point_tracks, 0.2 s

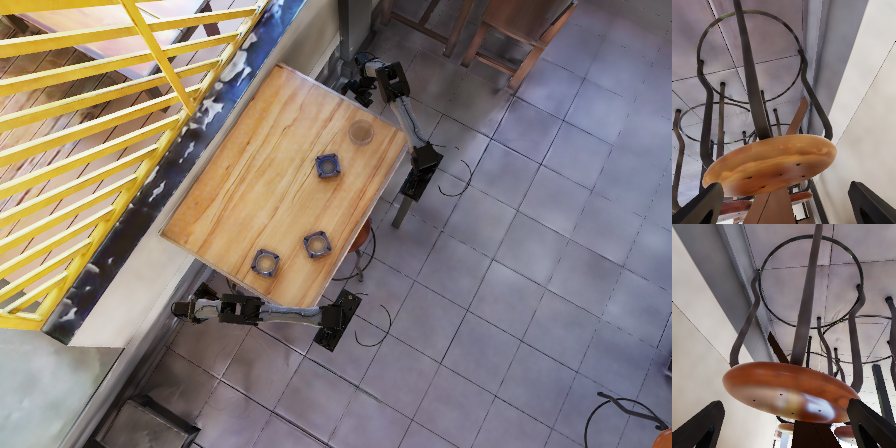R 69 -525 2209, -40 43 81, 77 64 5, 92. L -470 272 2002, 7 -26 96, -80 -59 -11, 92. Camera 1789, 0 -24 -97
0: (364.0, 85.7, 2.112)
1: (341.8, 95.4, 2.206)
2: (361.6, 111.9, 2.211)
10: (207.8, 305.6, 1.887)
11: (205.5, 284.7, 1.996)
12: (228.7, 301.0, 2.008)

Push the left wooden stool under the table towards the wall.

0: (364.0, 85.7, 2.112)
1: (341.8, 95.3, 2.206)
2: (361.6, 111.9, 2.211)
10: (207.6, 305.6, 1.888)
11: (205.0, 284.7, 1.997)
12: (228.2, 301.1, 2.010)
